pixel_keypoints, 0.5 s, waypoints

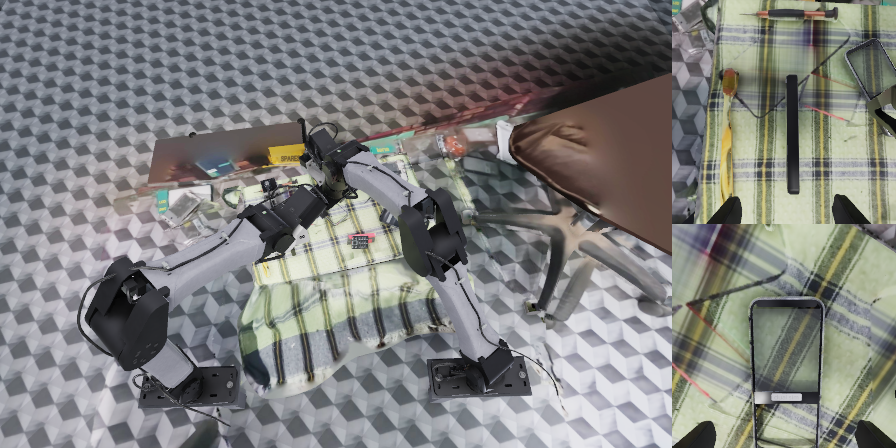R -17 -60 1047, -15 28 95, 74 -61 30, 84. L -120 14 926, -11 -6 99, 96 -27 9, 55. Camera 950, -2 -46 -89

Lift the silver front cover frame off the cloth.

R501439500477484499509447501 L442514495461501497426515495
